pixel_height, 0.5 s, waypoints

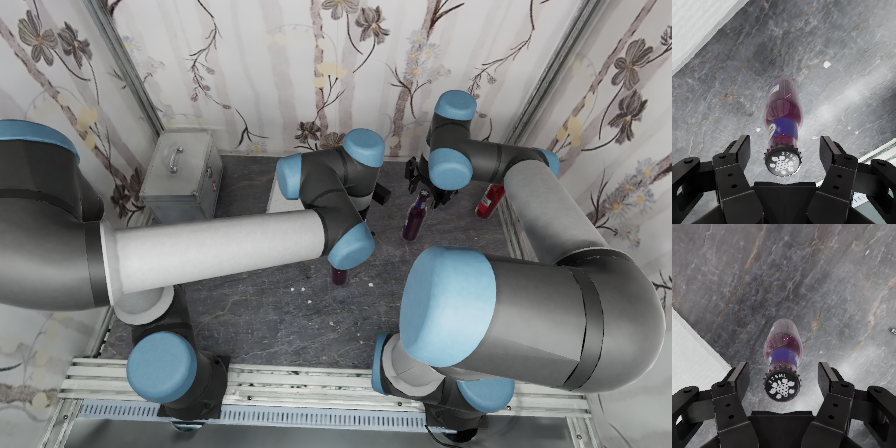R 244 736 577, 0 100 0, 71 0 -71, 61. L 30 736 430, -11 99 -13, 75 0 -66, 61. Camera 935, 2 83 55, 100 -2 0

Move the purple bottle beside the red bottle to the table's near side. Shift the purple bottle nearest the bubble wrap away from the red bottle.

R423198192500500500456 L341246193500500501456
